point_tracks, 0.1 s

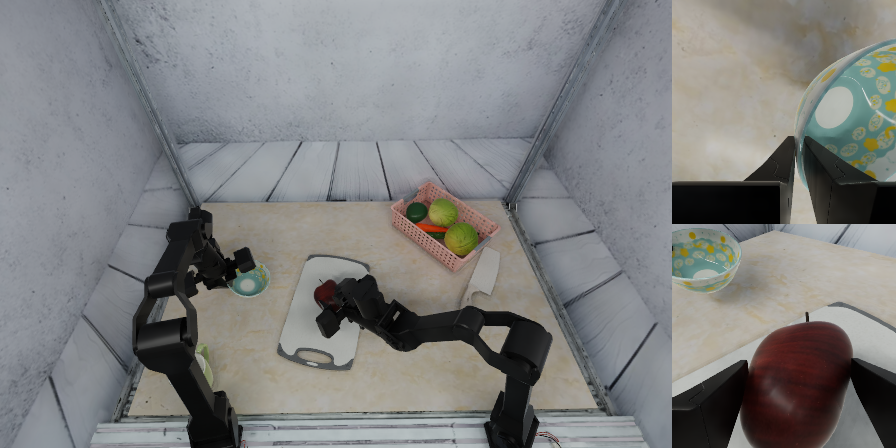R -12 189 892, -63 -18 76, 72 -50 48, 62. L -288 162 903, 12 58 81, 90 -40 15, 3. Camera 888, -1 -66 -75
0: (362.9, 312.9, 0.802)
1: (320.0, 305.3, 0.873)
2: (342.4, 286.6, 0.912)
10: (208.9, 262.8, 0.806)
11: (232.3, 282.7, 0.905)
12: (223.9, 286.4, 0.901)

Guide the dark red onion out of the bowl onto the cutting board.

0: (360.0, 316.9, 0.804)
1: (321.0, 309.6, 0.885)
2: (342.1, 292.5, 0.917)
10: (189.2, 281.8, 0.812)
11: (220.6, 299.6, 0.904)
12: (214.2, 303.8, 0.903)
